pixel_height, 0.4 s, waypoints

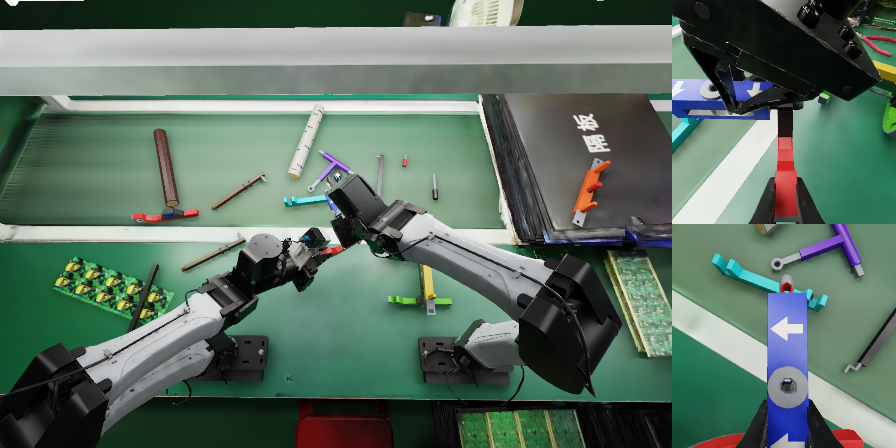R 16 659 281, -26 86 44, 86 0 50, 26. L -35 667 204, 74 50 45, 52 -1 -85, 14. Camera 773, -1 92 38, 100 2 0

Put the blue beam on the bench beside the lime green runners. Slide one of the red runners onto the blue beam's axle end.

R348221113499500499474 L323251105499502501486
